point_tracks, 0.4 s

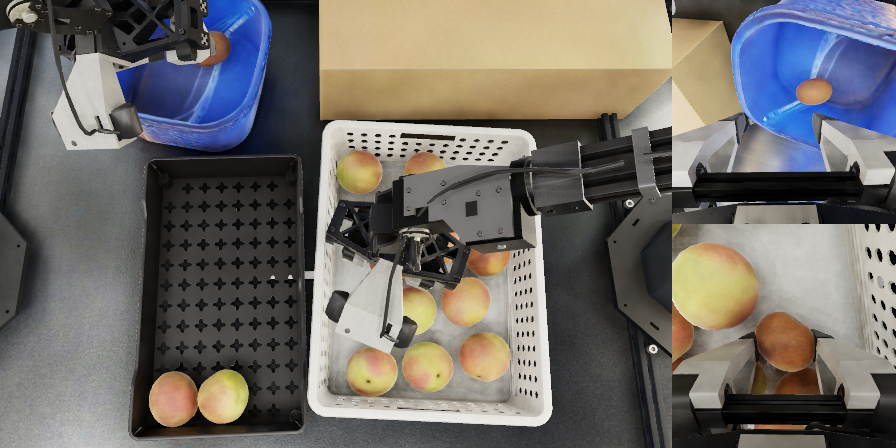R 64 48 681, -2 28 96, -93 -35 9, 41. L -169 -190 602, 32 -8 94, -95 0 33, 61. Camera 691, 2 -28 -96
0: (400.0, 237.5, 0.566)
1: (410.9, 271.6, 0.679)
2: (364.5, 253.8, 0.684)
10: (102.5, 20.8, 0.489)
11: (151.2, 54.2, 0.615)
12: (214.1, 46.9, 0.589)

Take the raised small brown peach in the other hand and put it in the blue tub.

0: (404.7, 221.9, 0.513)
1: (411.2, 260.9, 0.626)
2: (366.9, 243.5, 0.630)
10: (92.9, 66.1, 0.475)
11: (167.0, 91.0, 0.598)
12: (222.9, 81.0, 0.558)
